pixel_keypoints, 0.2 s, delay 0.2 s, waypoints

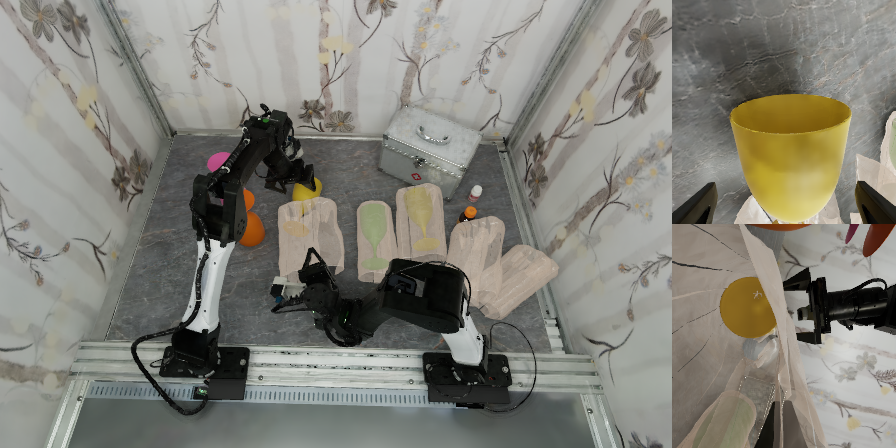R -59 73 945, -22 -76 61, -26 -55 -79, 4. L -108 -100 1090, 38 52 77, 91 -6 -41, 94. Camera 951, 1 -53 -85

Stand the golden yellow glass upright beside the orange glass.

R486607500478546497476541503 L451419529488453528452459529
